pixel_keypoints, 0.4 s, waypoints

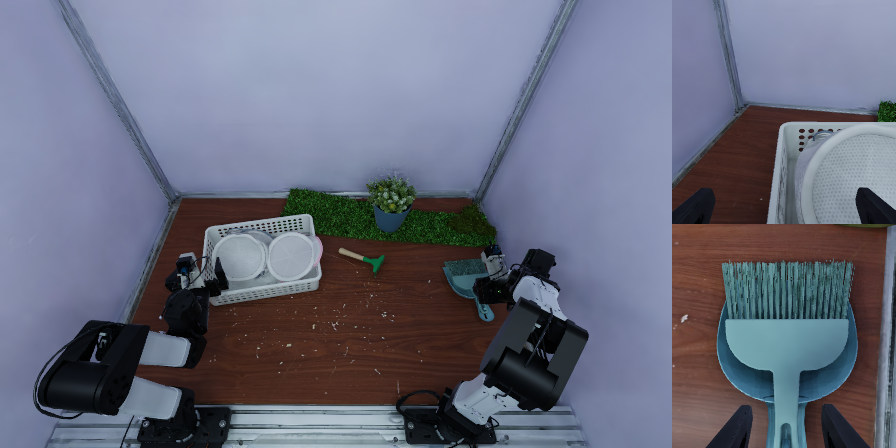R 412 180 900, -5 16 99, 100 -7 7, 49. L -366 110 875, -21 -71 67, 98 -15 15, 93. Camera 884, -1 -64 -77

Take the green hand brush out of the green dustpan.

R664604545632602540651599539
